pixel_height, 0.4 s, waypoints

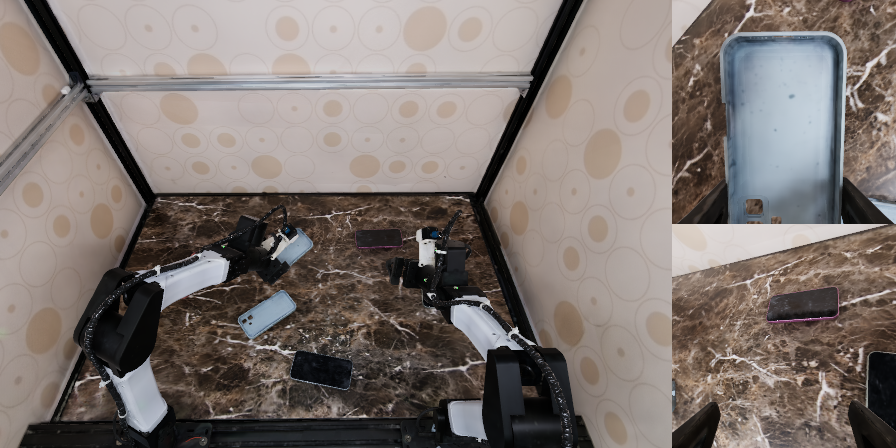R 185 765 502, -34 60 72, 93 34 16, 95. L -154 807 549, 32 78 54, 66 23 -72, 74. Camera 900, 1 77 64, 100 -1 0

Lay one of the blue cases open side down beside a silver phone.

R386275157464484536500 L282254151543531491482
